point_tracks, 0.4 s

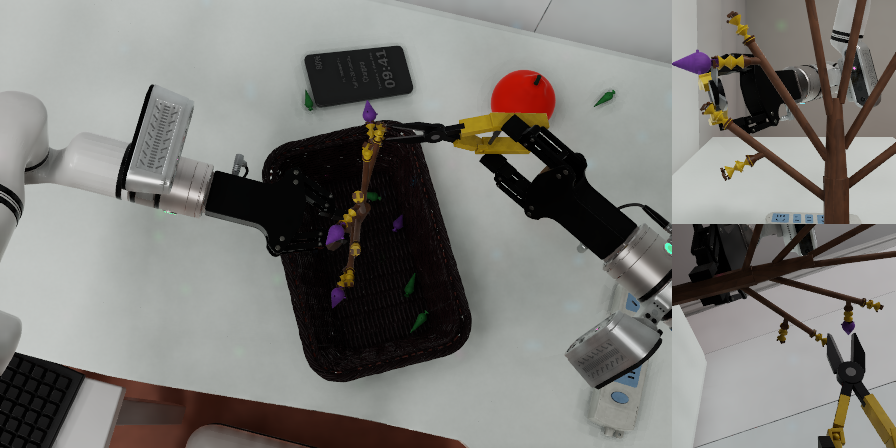R 162 -72 746, -72 -67 19, 19 -45 -87, 49. L 3 2 807, 96 25 12, -21 95 -24, 15. Camera 1005, 0 -24 -97
0: (607.4, 232.5, 0.724)
1: (494.1, 166.3, 0.776)
2: (521.9, 127.1, 0.716)
10: (224.3, 196.3, 0.793)
11: (335.7, 242.0, 0.803)
12: (342.9, 209.7, 0.812)

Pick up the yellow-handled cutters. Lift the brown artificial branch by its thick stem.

0: (587.4, 224.5, 0.713)
1: (473.4, 156.9, 0.762)
2: (498.5, 119.8, 0.703)
10: (224.2, 196.3, 0.793)
11: (337.2, 235.1, 0.805)
12: (341.4, 216.5, 0.810)
